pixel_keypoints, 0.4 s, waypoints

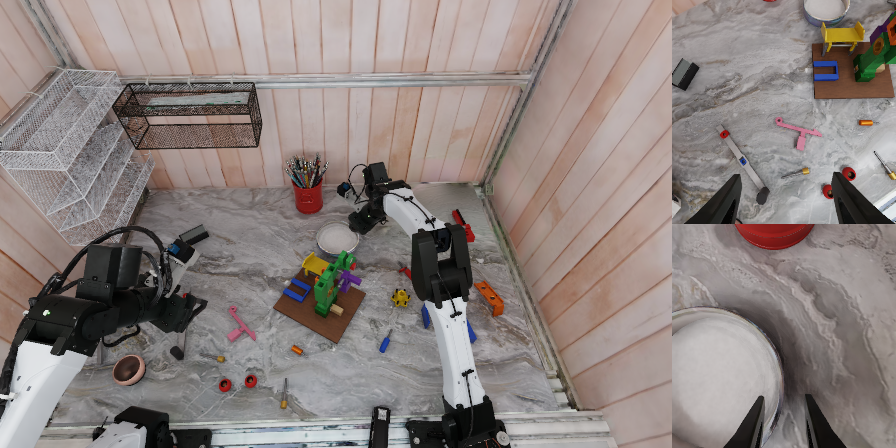R 59 2 1053, -37 30 88, 67 -56 48, 27. L -289 143 699, 30 7 95, 86 41 -30, 65. Camera 858, -1 -63 -77

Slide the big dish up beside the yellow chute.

R536483511512510509524494512 L301620494371615495335588495
